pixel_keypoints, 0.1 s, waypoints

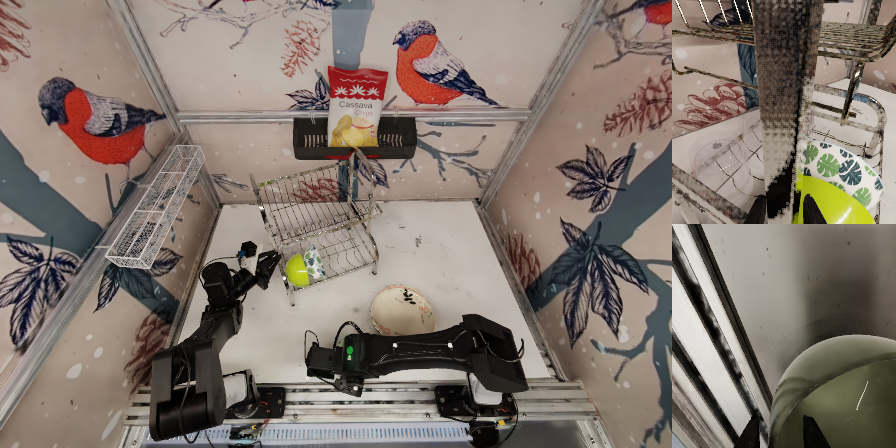R 39 401 751, 0 54 84, 26 -81 52, 23. L -181 94 828, 62 -54 57, 78 46 -42, 21. Camera 898, -1 -64 -77

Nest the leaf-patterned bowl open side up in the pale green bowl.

R518715454513739456517707463 L406587500442550505436545495
